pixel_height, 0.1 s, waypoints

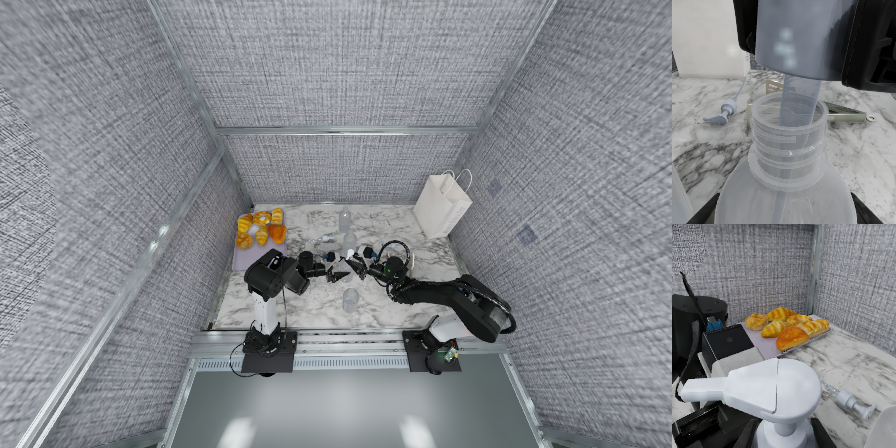R 52 704 386, -87 3 50, 49 -3 87, 29. L 42 790 391, 98 10 18, 18 0 -98, 64. Camera 905, 0 79 62, 100 0 0

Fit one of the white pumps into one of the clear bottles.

R349257201499501499490 L346266115499500500495
